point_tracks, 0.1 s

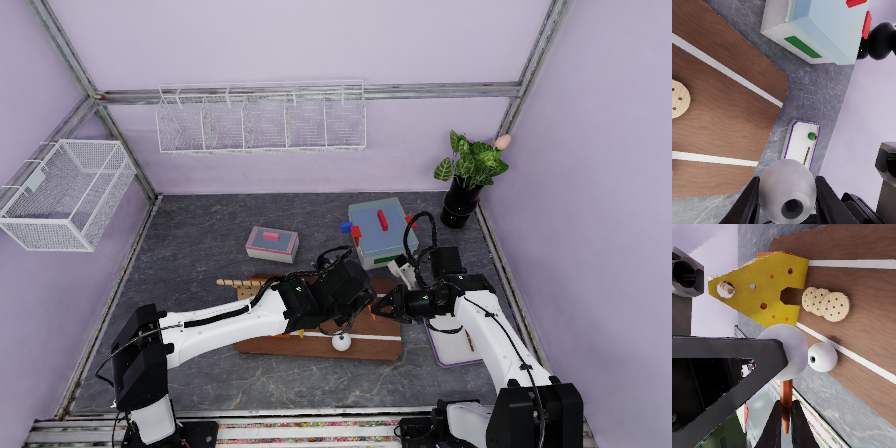R 91 194 773, -83 27 49, 56 42 72, 8. L 65 168 795, 51 7 86, 63 -71 -32, 37. Camera 881, -1 -64 -77
0: (427.6, 301.9, 0.713)
1: (373.4, 308.6, 0.763)
2: (379.3, 311.5, 0.783)
10: (338.0, 302.7, 0.692)
11: (372.4, 288.3, 0.786)
12: (356.2, 304.2, 0.804)

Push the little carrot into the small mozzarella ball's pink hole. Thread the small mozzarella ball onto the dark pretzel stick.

0: (426.1, 298.1, 0.718)
1: (373.2, 305.4, 0.770)
2: (377.4, 307.6, 0.784)
10: (338.8, 303.9, 0.691)
11: (367.9, 294.9, 0.790)
12: (362.2, 300.4, 0.797)
